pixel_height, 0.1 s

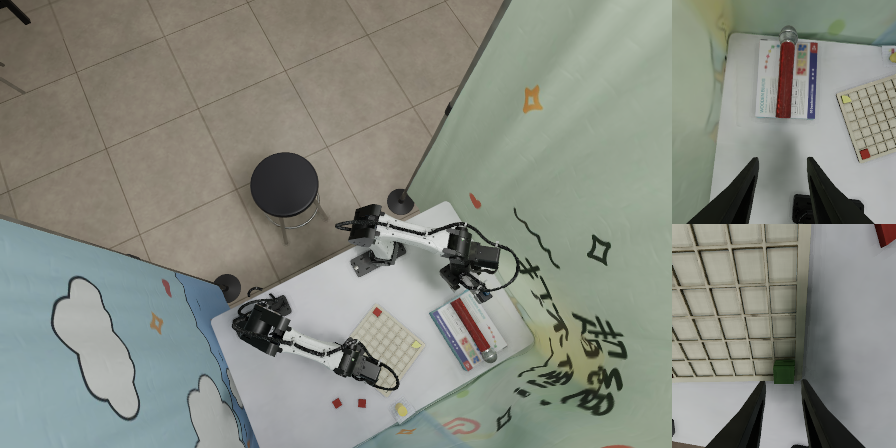R 40 1308 -105, 6 100 -2, -66 2 -75, 36. L 379 1160 112, 25 88 -41, -85 -1 -53, 50. Camera 1358, 0 97 25, 100 0 0

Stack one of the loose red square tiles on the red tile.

R346369075499506498501 L460284198500500500499
